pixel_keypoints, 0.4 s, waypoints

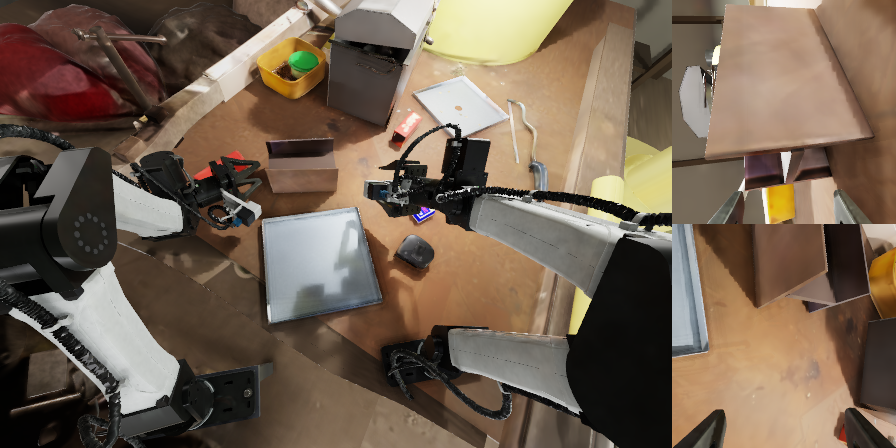R 107 -90 567, -61 -25 75, 6 -96 -28, 70. L -192 -119 592, 78 -43 46, -20 52 83, 56. Camera 552, 7 -44 -90

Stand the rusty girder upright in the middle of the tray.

R574435587526440546526394510 L370453500421440495419411506
